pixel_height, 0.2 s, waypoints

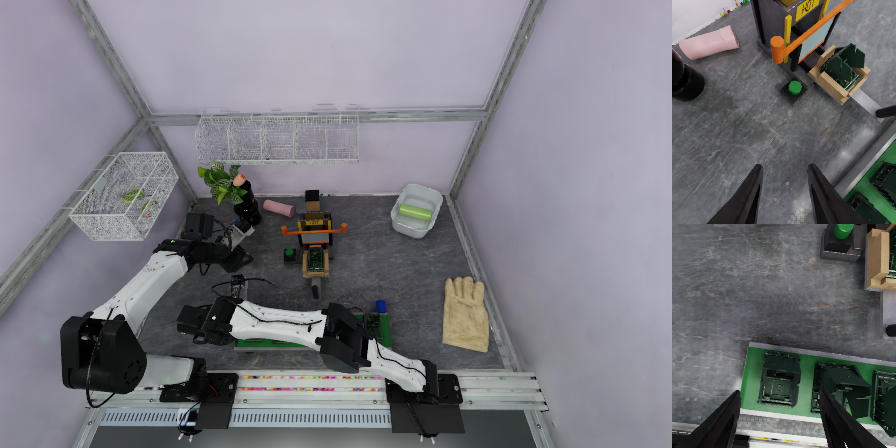R -259 758 293, -6 85 52, 99 -2 14, 63. L -294 722 468, 42 79 45, 75 -1 -67, 42. Camera 884, -1 77 63, 100 2 0

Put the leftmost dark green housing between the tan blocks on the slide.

R249315126500500500501 L246254163501500500501
